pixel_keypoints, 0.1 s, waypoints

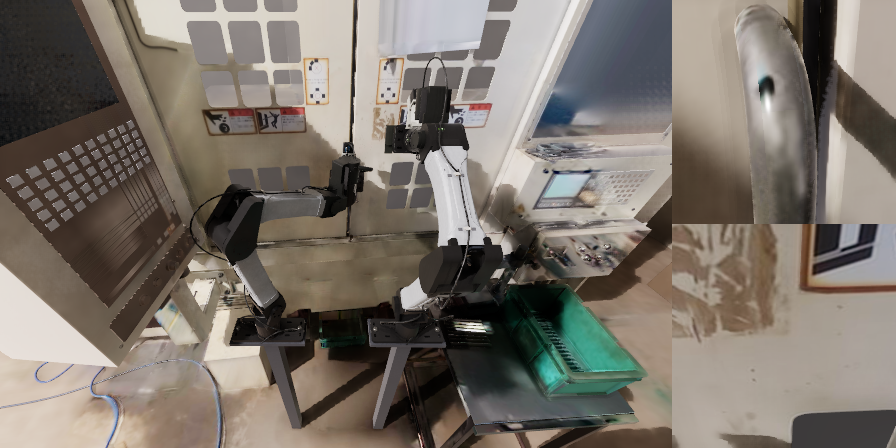R 191 -232 732, -2 -30 95, 100 0 2, 89. L 37 -174 867, 6 -55 84, 100 4 -5, 12. Camera 869, 0 -78 -62

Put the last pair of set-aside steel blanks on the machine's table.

R583374504547375503589374504 L517444496525422494519422496
